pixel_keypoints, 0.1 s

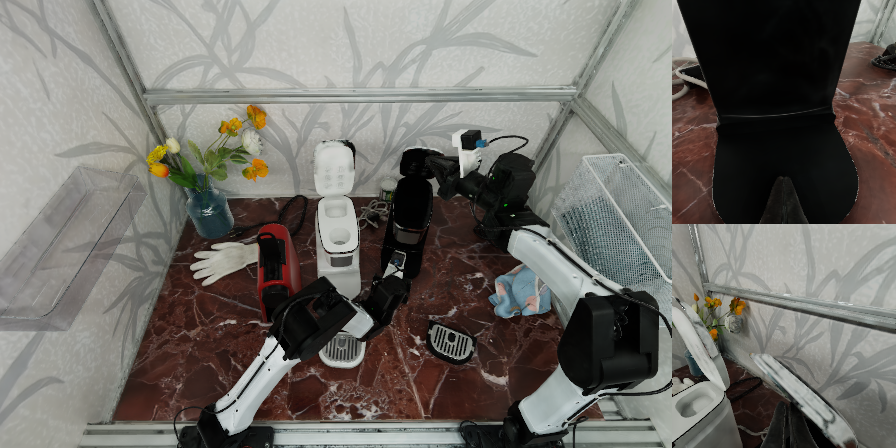R 219 -143 774, -64 -57 52, 77 -49 40, 0. L 178 135 986, 36 -49 79, 93 26 -26, 0. Camera 861, -1 -65 -76

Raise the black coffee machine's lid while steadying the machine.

R643428508595391508601387508 L550615505563578508556574507
